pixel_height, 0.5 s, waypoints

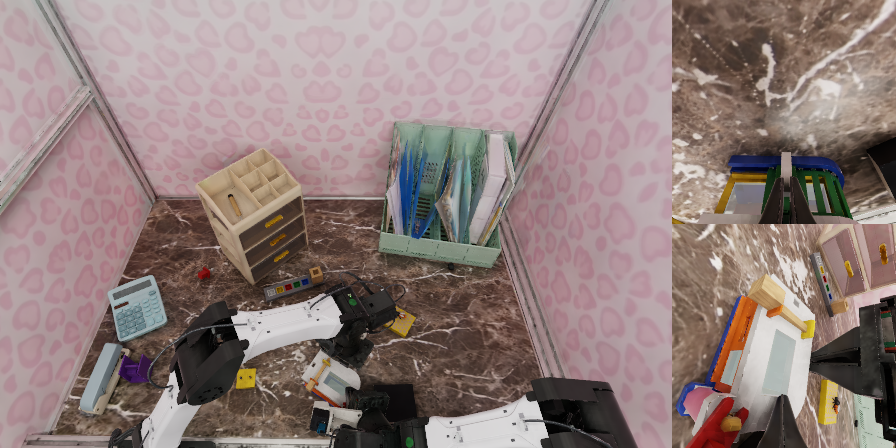R 23 836 223, -37 56 74, 21 -73 65, 0. L 13 854 302, 0 100 -1, 84 0 -55, 7. Camera 912, -1 77 63, 100 1 0

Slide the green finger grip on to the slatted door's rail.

R359398052494497489500 L354362057498501496493
